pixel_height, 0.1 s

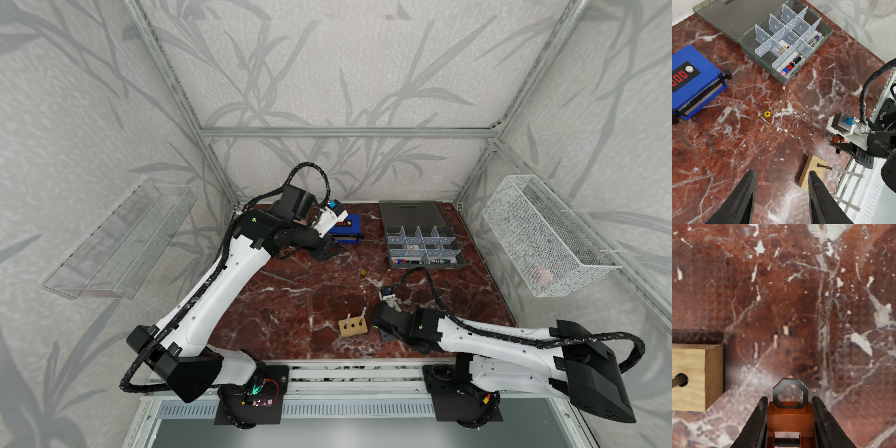R 160 746 196, -11 91 39, 97 2 22, 28. L -5 498 328, 64 72 26, 57 -23 -79, 36. Camera 798, -1 77 63, 100 1 0

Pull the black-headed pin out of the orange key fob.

R389311076489514498472 L336246300500500500501
